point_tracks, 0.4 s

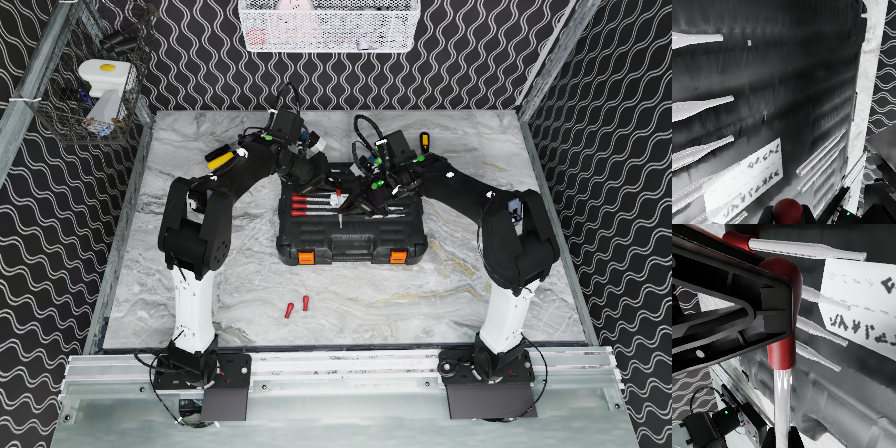R 16 -31 946, -77 36 52, 63 36 69, 5. L -2 -94 981, 74 27 61, 67 -34 -66, 10. Camera 944, 2 -48 -88
0: (386.5, 189.7, 0.884)
1: (339.7, 208.7, 0.938)
2: (346.4, 212.9, 0.955)
10: (295.1, 167.2, 0.907)
11: (339.5, 182.3, 0.971)
12: (331.1, 187.5, 0.991)

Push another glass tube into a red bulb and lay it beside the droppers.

0: (387.0, 187.3, 0.886)
1: (341.1, 205.1, 0.945)
2: (346.5, 208.4, 0.958)
10: (296.5, 169.3, 0.905)
11: (339.9, 186.6, 0.969)
12: (334.3, 190.1, 0.982)
